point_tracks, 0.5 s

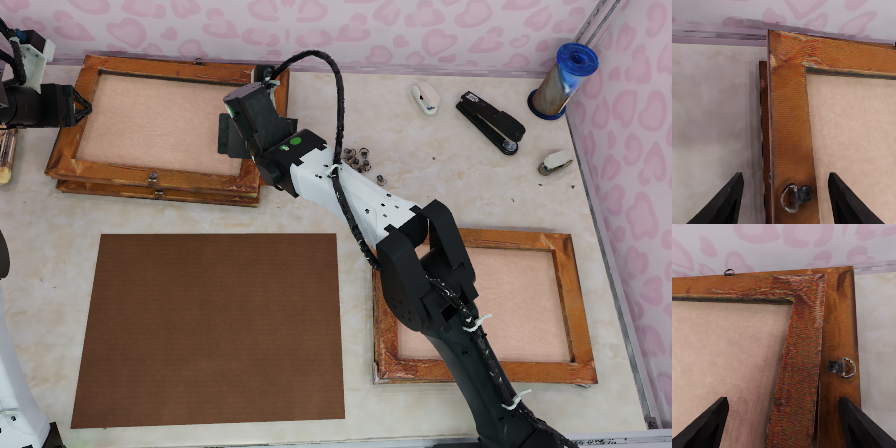R -146 -167 945, -29 -36 88, 95 1 32, 84. L -459 -199 930, 23 -15 96, 97 2 -23, 65. Camera 863, 9 -43 -90
0: (264.9, 144.3, 0.839)
1: (222.4, 126.4, 0.928)
2: (282.0, 130.1, 0.961)
10: (13.5, 104.6, 0.815)
11: (91.0, 107.9, 0.920)
12: (48.8, 109.5, 0.940)

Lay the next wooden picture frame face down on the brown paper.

0: (248.3, 154.0, 0.845)
1: (201.7, 140.0, 0.929)
2: (260.6, 141.7, 0.970)
10: (41.4, 118.2, 0.834)
11: (118.5, 125.5, 0.934)
12: (79.8, 129.3, 0.961)
